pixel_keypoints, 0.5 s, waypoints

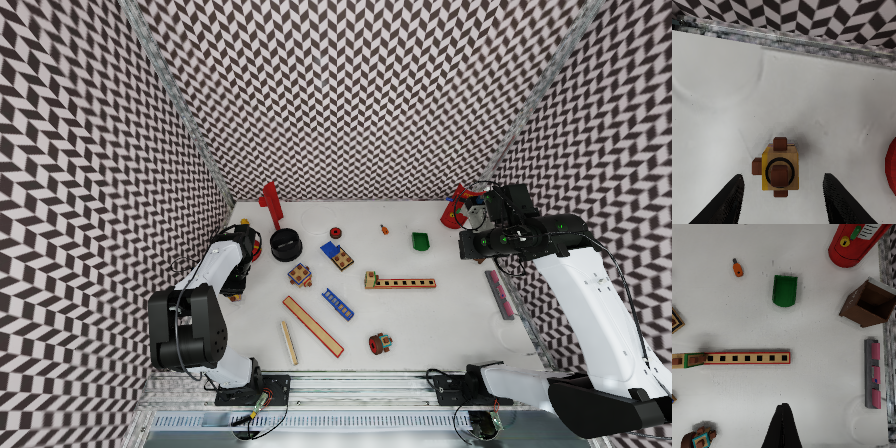R 341 60 610, -1 19 98, 100 -6 2, 0. L -346 202 745, -47 61 63, -17 -77 61, 57. Camera 797, -1 -63 -78

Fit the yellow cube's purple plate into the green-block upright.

R658526500 L399573524394582524392619517
